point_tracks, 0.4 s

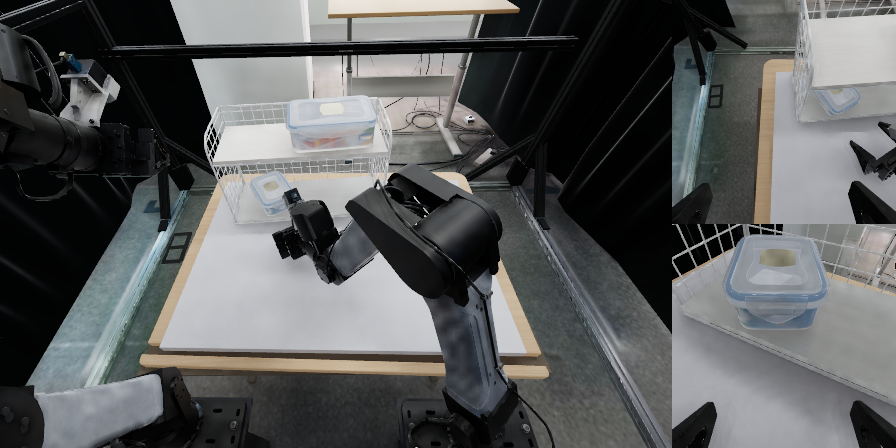R -95 9 717, -41 -26 87, 87 -40 29, 94. L -323 -103 462, 2 -6 100, 100 -1 -2, 94. Camera 585, -2 -65 -76
0: (314.4, 242.7, 0.612)
1: (276.5, 237.1, 0.701)
2: (317.9, 218.5, 0.734)
10: (62.1, 143.3, 0.343)
11: (169.6, 159.5, 0.461)
12: (99.6, 160.4, 0.463)

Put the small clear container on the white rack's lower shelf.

0: (324.2, 245.9, 0.530)
1: (278.9, 236.8, 0.616)
2: (326.4, 217.0, 0.650)
10: (62.1, 143.4, 0.343)
11: (169.8, 159.6, 0.461)
12: (99.4, 160.4, 0.463)
